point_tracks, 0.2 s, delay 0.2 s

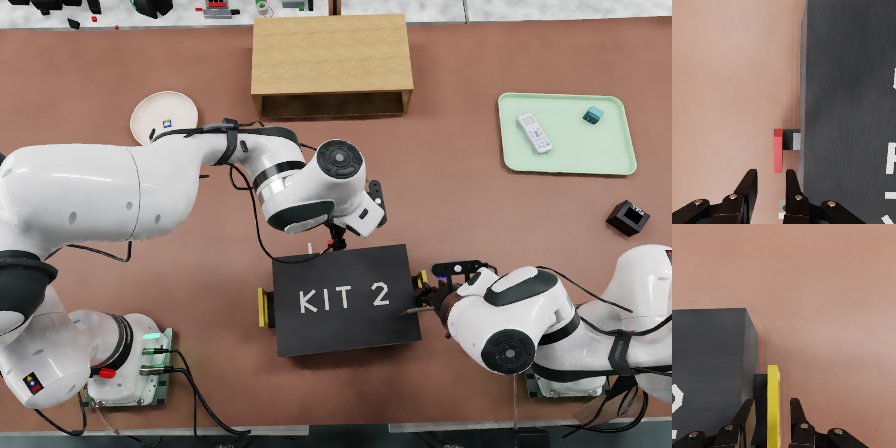R 220 141 901, -5 -10 99, 99 -11 4, 31. L 2 16 932, 0 32 95, 11 94 -32, 26. Camera 1048, 0 -33 -94
0: (451.5, 302.8, 0.781)
1: (422.6, 288.1, 0.900)
2: (444.8, 285.6, 0.901)
10: (337.0, 212.7, 0.818)
11: (337.8, 240.1, 0.924)
12: (335.7, 221.6, 0.939)

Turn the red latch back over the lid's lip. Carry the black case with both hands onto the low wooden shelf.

0: (447.7, 300.6, 0.800)
1: (420.0, 286.5, 0.918)
2: (441.6, 284.0, 0.920)
10: (337.8, 216.3, 0.838)
11: (338.5, 242.7, 0.944)
12: (336.4, 224.7, 0.959)
